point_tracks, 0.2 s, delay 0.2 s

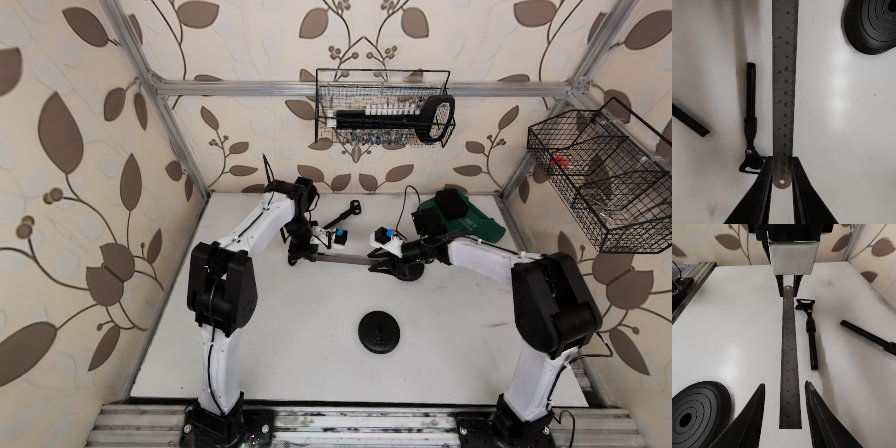R 102 105 805, -85 28 45, 9 -77 64, 40. L -65 87 815, 24 63 74, -9 77 -63, 19. Camera 802, 0 -63 -77
0: (415.0, 251.8, 0.751)
1: (372.9, 271.4, 0.786)
2: (373.0, 253.1, 0.824)
10: (298.7, 228.4, 0.727)
11: (311.9, 261.0, 0.803)
12: (313.9, 249.3, 0.827)

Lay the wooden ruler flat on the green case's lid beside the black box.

0: (413.1, 252.2, 0.764)
1: (371.7, 266.6, 0.808)
2: (371.8, 258.0, 0.827)
10: (298.8, 228.5, 0.727)
11: (312.2, 259.4, 0.806)
12: (313.6, 251.2, 0.824)
